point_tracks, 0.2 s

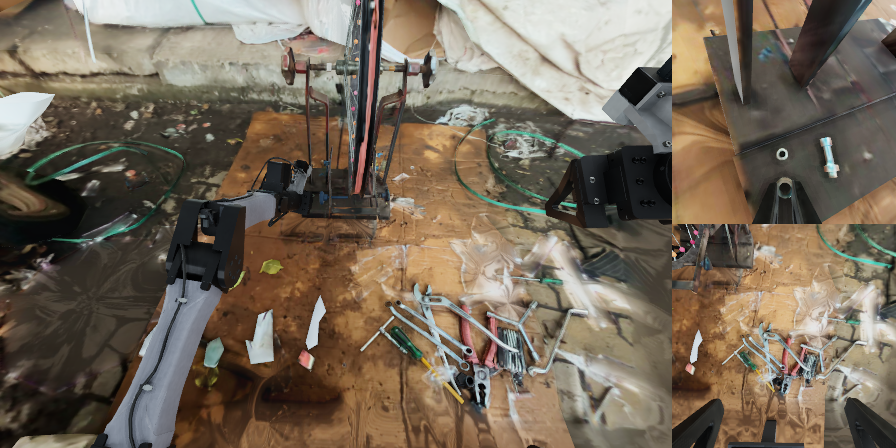R 300 -22 333, 0 17 99, 100 -1 0, 92. L -86 -74 898, 39 -9 91, 90 24 -36, 11. Camera 711, 0 -61 -79
0: (739.8, 167.6, 0.214)
1: (547.8, 205.8, 0.333)
2: (645.2, 204.5, 0.332)
10: (287.1, 200.9, 0.788)
11: (312.7, 201.2, 0.892)
12: (304.0, 199.1, 0.903)

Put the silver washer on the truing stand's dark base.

0: (740.1, 167.6, 0.214)
1: (547.9, 205.8, 0.332)
2: (645.4, 204.6, 0.332)
10: (287.4, 200.1, 0.787)
11: (312.9, 200.3, 0.891)
12: (305.5, 198.5, 0.901)
